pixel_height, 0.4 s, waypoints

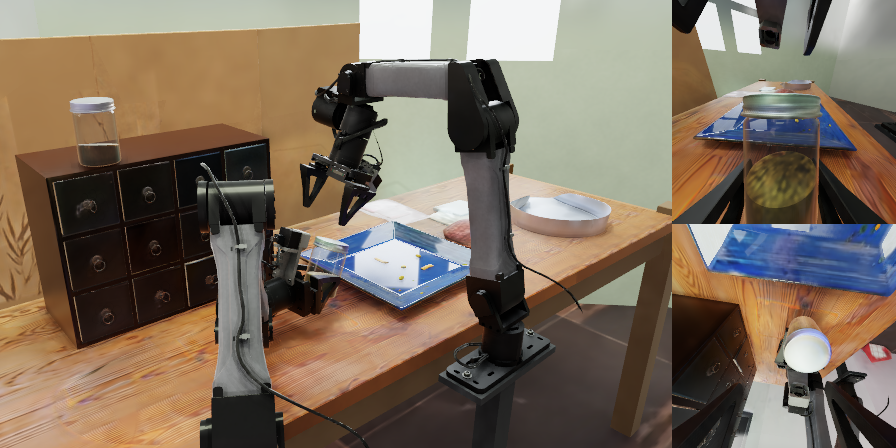R -17 374 1013, -34 92 -19, 71 12 -69, 88. L -26 487 969, 70 1 71, 71 -2 -70, 63. Camera 559, 0 37 93, 100 0 0

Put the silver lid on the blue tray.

R337214182488504488501 L322278069499500500460
